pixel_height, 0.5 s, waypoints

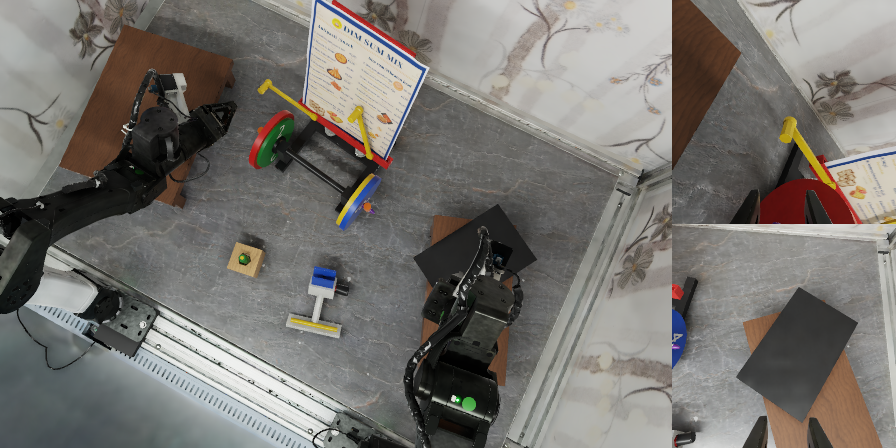R 197 752 44, 30 78 54, 90 -6 -42, 25. L -217 893 387, 55 43 72, 62 -78 -1, 29. Camera 1022, -1 98 18, 100 1 0

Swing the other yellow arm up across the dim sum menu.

R487310287498501506501 L245106104500494491504
